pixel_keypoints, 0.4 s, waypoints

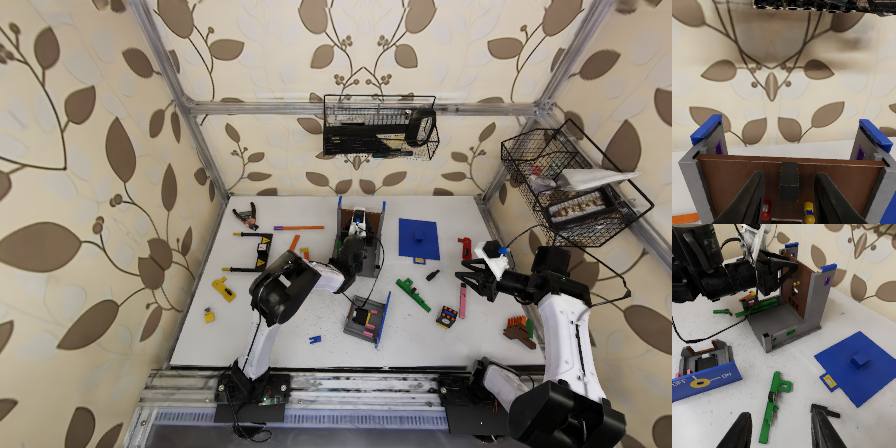R 337 120 734, -69 -17 70, 64 -60 49, 37. L 79 -20 922, 16 -78 61, 99 11 -12, 36. Camera 889, -1 -63 -78

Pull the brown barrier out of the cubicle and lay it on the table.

R678590498621581497631555501 L519533509531491511517489509
